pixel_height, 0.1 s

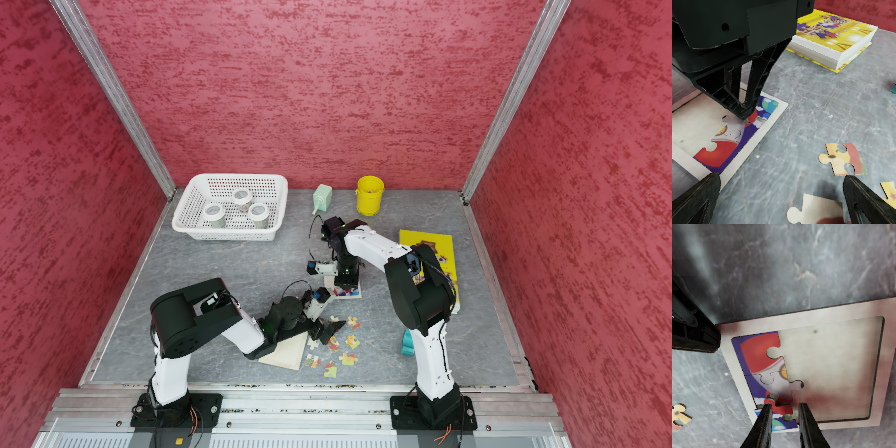R 39 839 446, 0 100 -2, 9 2 100, 19. L 0 847 367, 77 41 48, 55 -5 -84, 93. Camera 866, 1 78 63, 100 -1 0

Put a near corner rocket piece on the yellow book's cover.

R346286029502486500499 L332313010497501503501
